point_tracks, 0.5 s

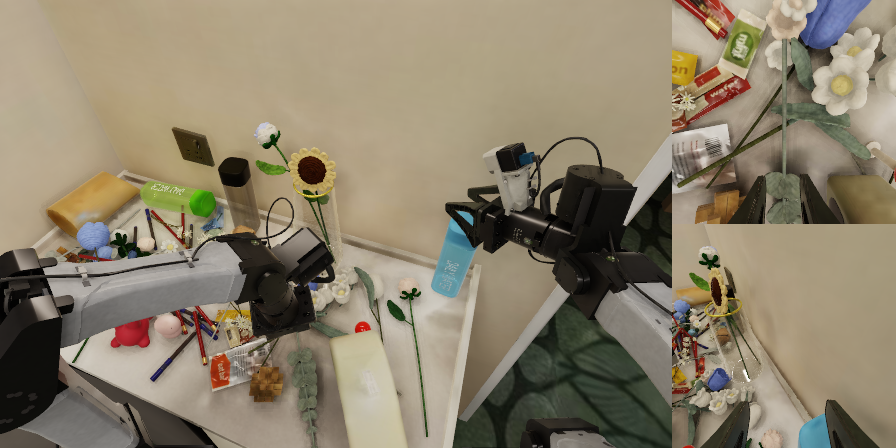R 206 -37 611, -59 -37 72, 79 -44 42, 55. L -80 184 686, 9 53 84, 97 -24 5, 26. Camera 704, 0 -68 -73
0: (535.6, 229.9, 0.525)
1: (448.2, 211.1, 0.596)
2: (478.3, 191.9, 0.627)
10: (277.2, 302.2, 0.585)
11: (304.3, 322.5, 0.687)
12: (279.6, 329.0, 0.685)

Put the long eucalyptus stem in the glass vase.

0: (535.5, 230.0, 0.525)
1: (448.2, 211.1, 0.596)
2: (478.2, 192.0, 0.627)
10: (283.6, 312.2, 0.609)
11: (308.6, 331.0, 0.711)
12: (284.7, 336.9, 0.709)
